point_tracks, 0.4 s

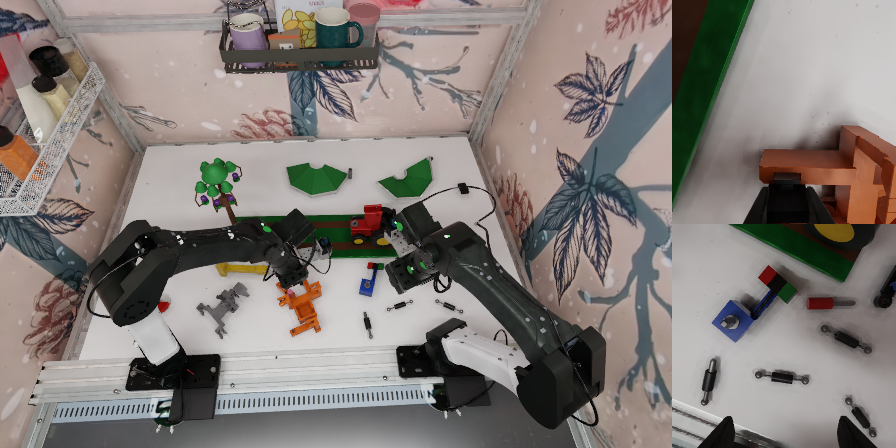R 158 120 836, -13 35 93, 89 -37 27, 63. L -95 132 929, 24 43 87, 44 75 -49, 23. Camera 893, 0 -55 -83
0: (423.1, 262.9, 0.725)
1: (389.3, 283.7, 0.825)
2: (419.8, 268.8, 0.847)
10: (281.7, 259.4, 0.824)
11: (302.3, 282.9, 0.918)
12: (295.7, 269.0, 0.939)

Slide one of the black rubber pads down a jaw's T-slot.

0: (423.1, 262.9, 0.725)
1: (389.3, 283.7, 0.825)
2: (419.8, 268.7, 0.847)
10: (281.1, 261.7, 0.828)
11: (300.8, 283.4, 0.923)
12: (296.0, 272.9, 0.940)
